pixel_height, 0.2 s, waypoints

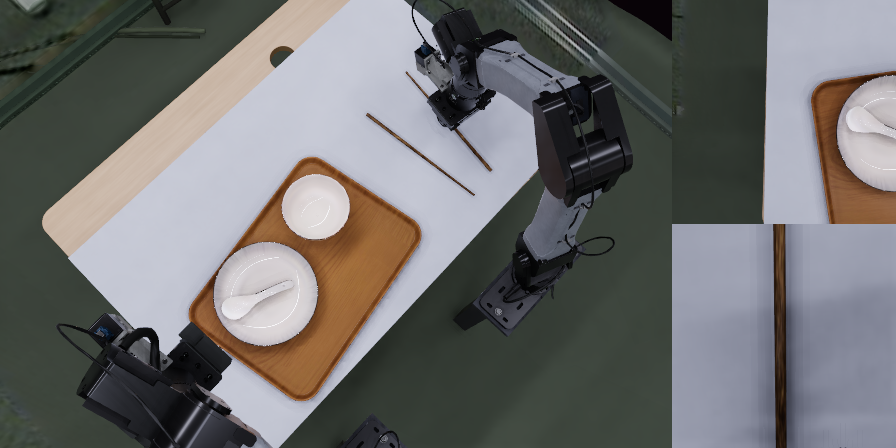R 210 1141 509, -3 100 6, 80 -1 60, 43. L -214 859 39, -33 89 31, 68 -1 73, 92. Camera 1175, 0 97 26, 100 0 0

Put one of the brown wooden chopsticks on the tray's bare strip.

R453118025497500499499
